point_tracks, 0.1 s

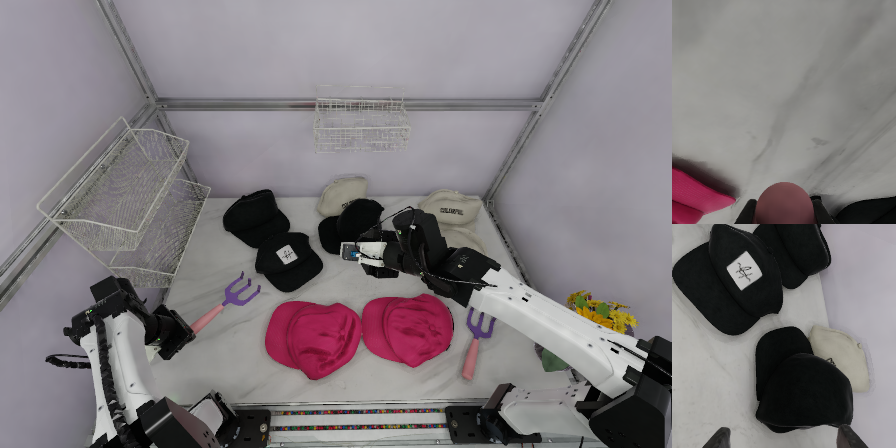R 66 57 659, -57 -9 82, 12 -99 -2, 54. L -350 258 656, 9 42 90, -77 -54 33, 25. Camera 796, 1 -64 -76
0: (402.5, 257.6, 0.560)
1: (362.0, 263.7, 0.659)
2: (365.7, 232.7, 0.658)
10: (152.4, 329.8, 0.548)
11: (181.6, 327.4, 0.663)
12: (193.0, 340.3, 0.649)

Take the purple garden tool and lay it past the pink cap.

0: (402.4, 257.6, 0.560)
1: (361.9, 264.0, 0.659)
2: (365.8, 232.4, 0.658)
10: (155.0, 337.3, 0.575)
11: (187.9, 338.7, 0.685)
12: (193.0, 343.6, 0.678)
